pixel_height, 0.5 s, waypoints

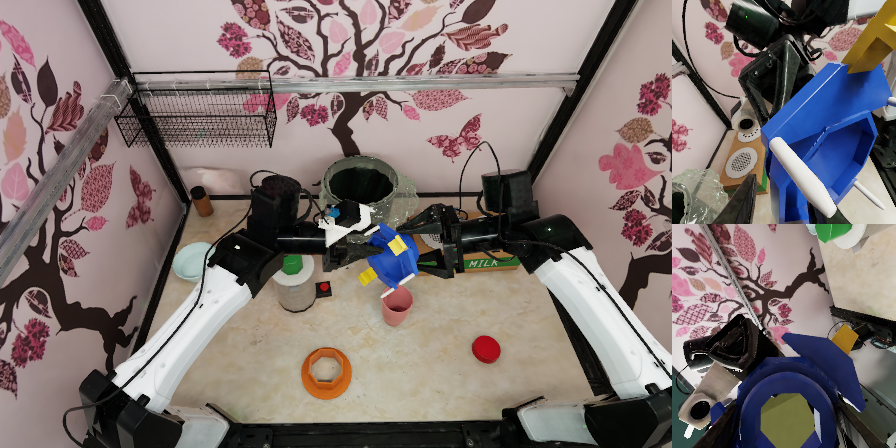R 118 507 376, -97 25 -1, 23 90 -36, 65. L 63 497 385, 97 20 12, 6 28 -96, 37. Camera 905, -1 76 65, 100 1 0

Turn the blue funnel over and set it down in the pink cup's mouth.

R406247397500500500459 L377237412502500498499
